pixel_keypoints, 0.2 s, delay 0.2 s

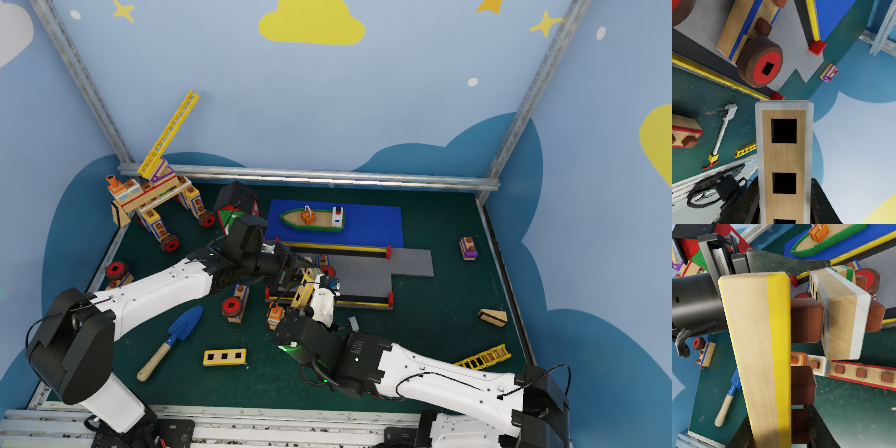R -82 185 741, -40 -21 89, 82 35 45, 27. L -64 111 842, 81 20 55, 35 -92 -18, 31. Camera 901, 3 -62 -78

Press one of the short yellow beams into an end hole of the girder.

R475665514451612514459617500 L426561499475566502472578495
